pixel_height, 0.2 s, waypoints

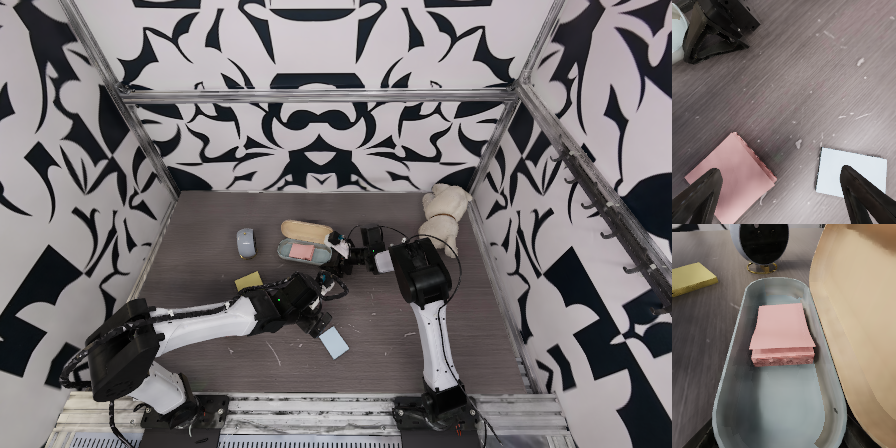R -35 889 567, -89 39 22, 23 0 97, 74. L -58 822 356, 38 83 41, 72 1 -69, 89. Camera 901, 0 78 62, 100 0 0

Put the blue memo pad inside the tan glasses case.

R327257012500500500460 L318323081499513499501
